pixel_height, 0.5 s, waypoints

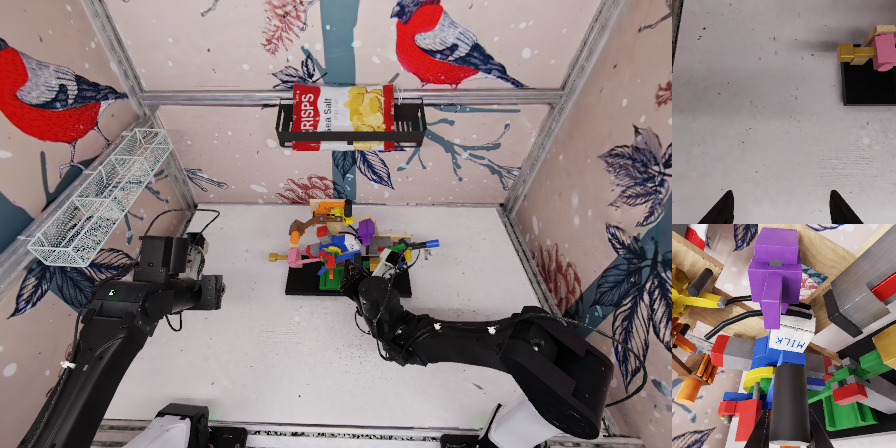R 25 628 464, -30 21 93, 60 80 2, 21. L -289 587 379, 1 80 60, 100 0 -2, 59. Camera 802, -1 72 70, 100 2 0

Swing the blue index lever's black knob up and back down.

R359270155502506519499 L208289217501502500501
